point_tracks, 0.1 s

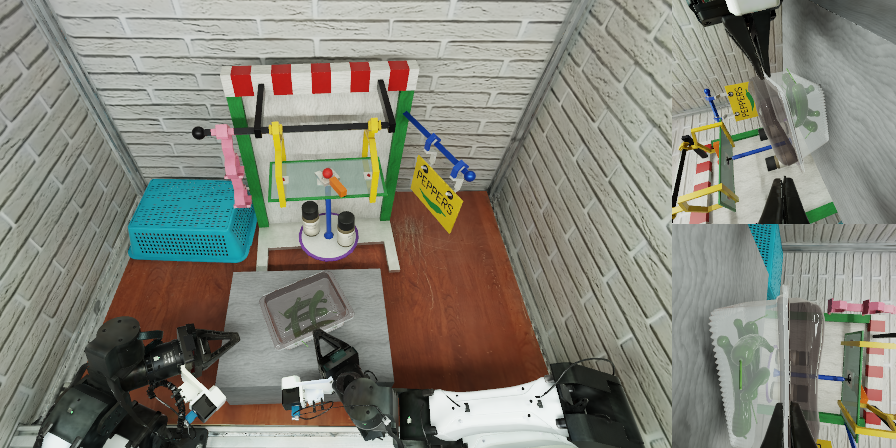R -32 214 708, -53 -58 62, -8 -70 -71, 5. L -193 213 685, 86 -17 48, -30 60 74, 0. Camera 903, 1 -62 -78
0: (354.4, 390.3, 0.634)
1: (320.0, 339.6, 0.717)
2: (318.5, 333.3, 0.699)
10: (160.8, 362.3, 0.627)
11: (231.0, 341.3, 0.693)
12: (232.0, 337.2, 0.678)

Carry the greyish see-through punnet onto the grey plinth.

0: (353.3, 388.4, 0.630)
1: (320.0, 339.6, 0.719)
2: (318.5, 333.1, 0.704)
10: (160.8, 362.3, 0.627)
11: (231.0, 341.3, 0.693)
12: (231.9, 337.3, 0.678)
